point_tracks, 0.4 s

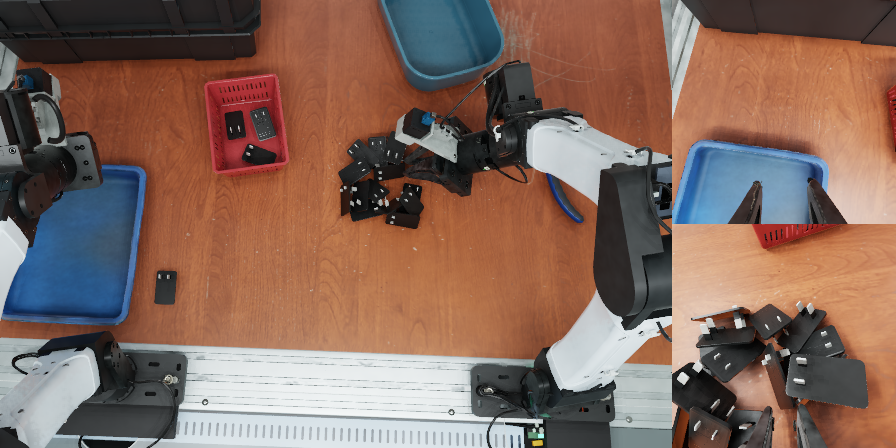R 118 -88 878, -73 12 67, 18 -91 36, 18. L -348 -99 772, -9 -33 94, 99 -13 5, 30. Camera 855, 2 -26 -96
0: (483.0, 151.3, 0.798)
1: (410.9, 178.1, 0.871)
2: (414.1, 156.5, 0.885)
10: (44.4, 173.1, 0.659)
11: (97.7, 149.1, 0.773)
12: (60.3, 153.5, 0.770)

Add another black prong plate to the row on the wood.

0: (473.0, 158.1, 0.811)
1: (403.8, 184.7, 0.886)
2: (407.4, 163.6, 0.901)
10: (44.3, 173.0, 0.659)
11: (97.6, 149.1, 0.773)
12: (60.3, 153.5, 0.770)
